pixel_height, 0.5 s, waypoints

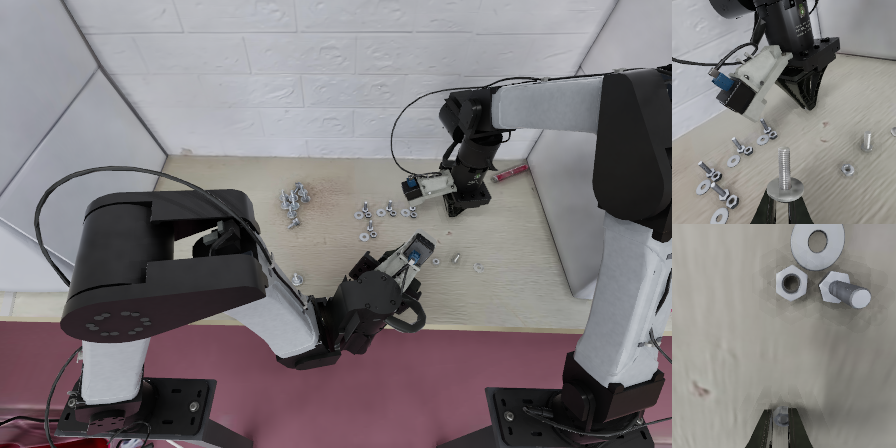R 231 554 448, -1 100 0, -12 0 99, 11. L 110 498 315, 52 18 84, 78 30 -55, 9. Camera 569, -1 80 60, 100 1 0

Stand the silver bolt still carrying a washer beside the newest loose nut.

R454201036504499498514 L404251071500500500491
